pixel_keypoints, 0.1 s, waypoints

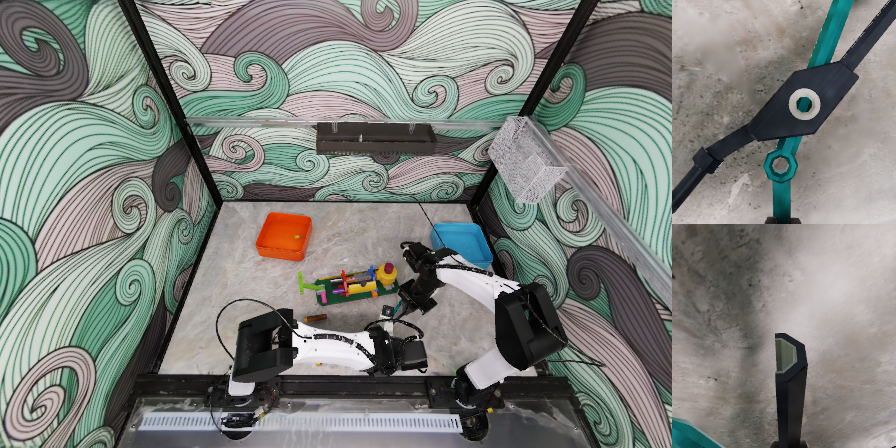R 221 271 853, -22 74 63, 57 63 -53, 7. L 125 346 790, 13 21 97, 96 20 -18, 7. Camera 887, 1 -65 -76

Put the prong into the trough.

R586596499568626497572633503 L546690509548675509542672507
